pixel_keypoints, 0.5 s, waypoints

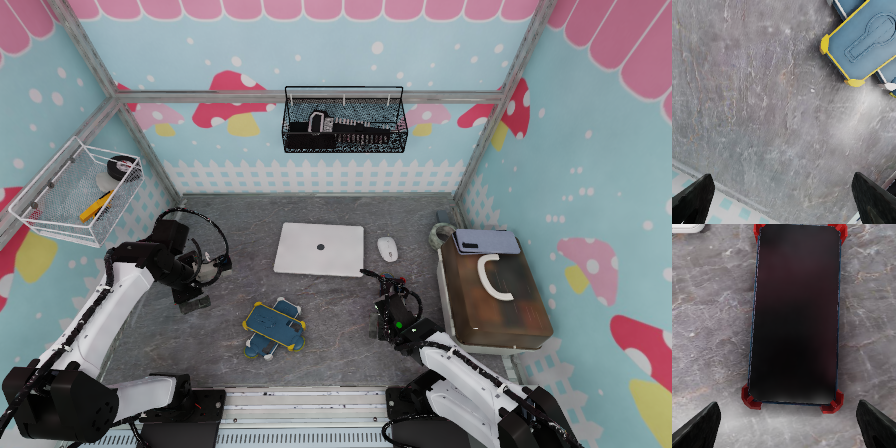R 164 285 859, 3 15 99, 100 3 -3, 99. L -354 167 785, 8 43 90, 42 80 -42, 100. Camera 896, 1 -63 -78

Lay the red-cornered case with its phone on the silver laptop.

R565667500537630502582637496 L341575500372627498362563502
